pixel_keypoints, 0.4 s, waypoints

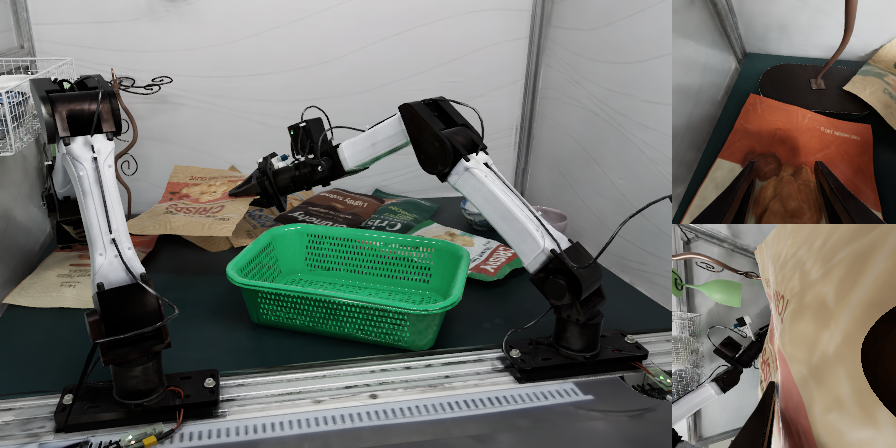R -200 -57 1200, -95 28 16, 32 77 55, 12. L -490 26 1203, -20 26 95, 97 -11 23, 56. Camera 507, 0 -93 -36

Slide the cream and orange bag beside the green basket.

R478405480419424485424440482 L248509506278528505242534506
